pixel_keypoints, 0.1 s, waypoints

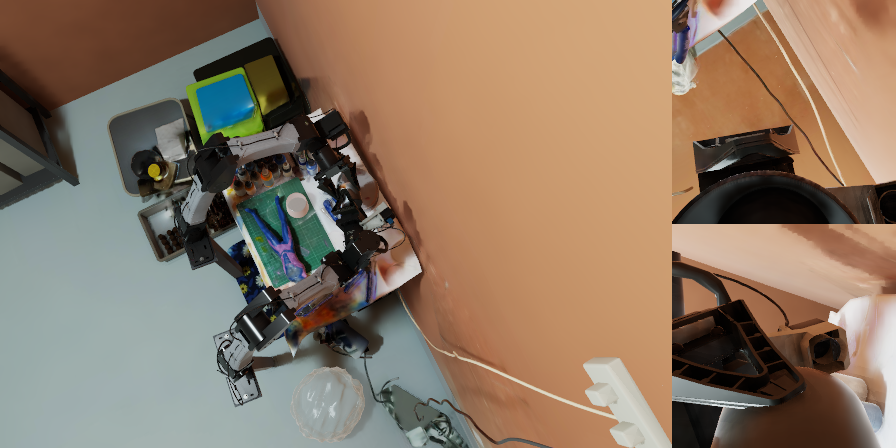R 41 -65 1325, -8 -89 46, 40 39 83, 92. L 33 -87 1335, 54 82 17, 79 -43 -43, 64. Camera 1450, 0 -27 -96

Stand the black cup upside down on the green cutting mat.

R519523500507452503521476498 L488399499523444501501462498
